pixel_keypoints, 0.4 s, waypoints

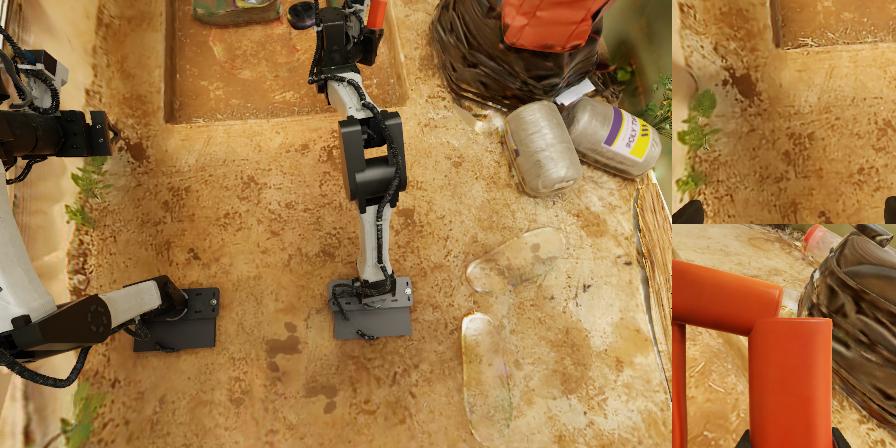R 87 -453 807, 56 -67 49, 83 42 -38, 36. L -425 -152 584, -5 -24 97, 100 -3 4, 94. Camera 853, 3 -25 -97

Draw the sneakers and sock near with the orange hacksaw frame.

R512226477536181453544186471 L195366500
